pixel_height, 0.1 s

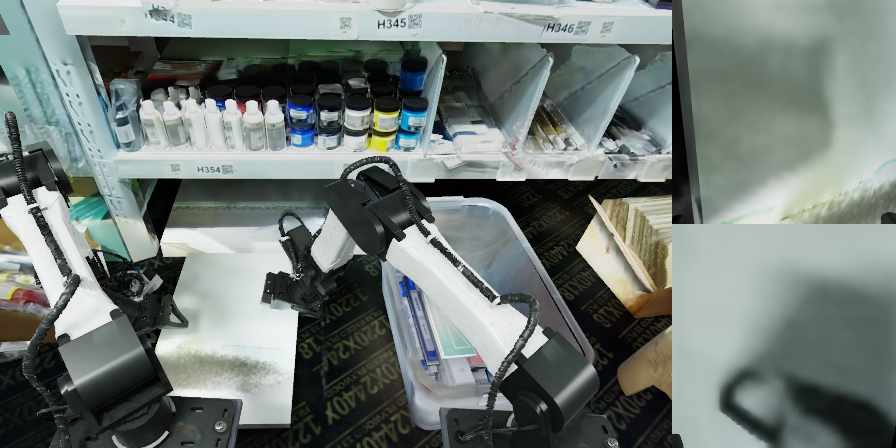R -94 810 598, -45 87 21, 89 46 4, 89. L -326 790 512, 54 82 19, 83 -56 4, 89. Camera 844, 2 68 73, 100 -3 0

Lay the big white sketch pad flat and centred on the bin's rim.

R283307038496501503499 L169315040502499507499
